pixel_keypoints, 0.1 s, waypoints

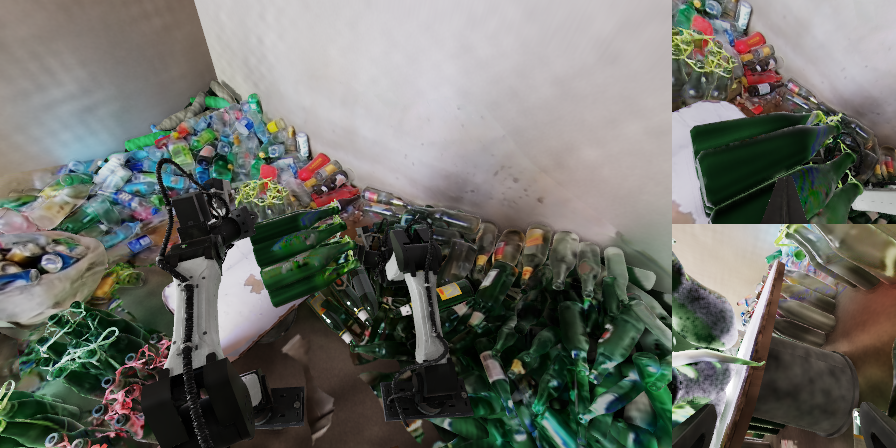R 16 106 1022, -96 -14 24, 19 29 94, 92. L -206 -20 716, 32 -34 88, 86 -28 -42, 0. Camera 827, 1 -64 -77

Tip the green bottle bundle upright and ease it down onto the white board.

R537548492501538477505542493 L385515500421486500415490500
